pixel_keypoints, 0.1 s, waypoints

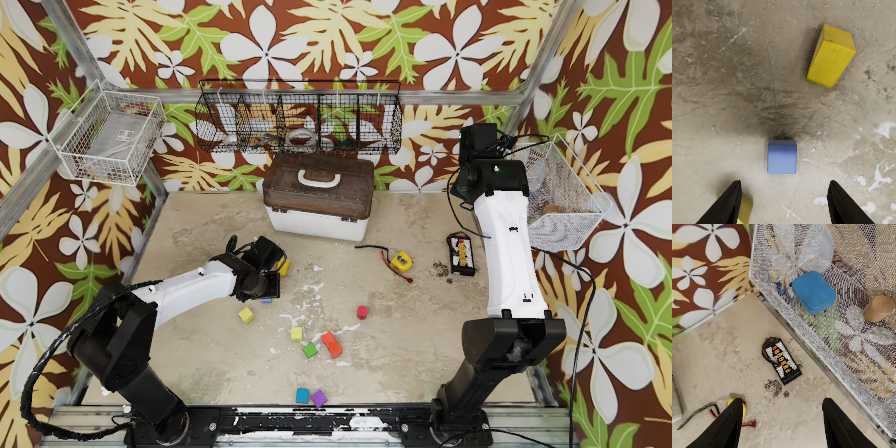R 329 -67 746, 47 3 88, 77 47 -43, 58. L -198 180 917, -1 32 95, 100 -7 3, 57. Camera 898, 0 -62 -78

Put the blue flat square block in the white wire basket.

R640445500629444502665468497 L419589504443597504412601502
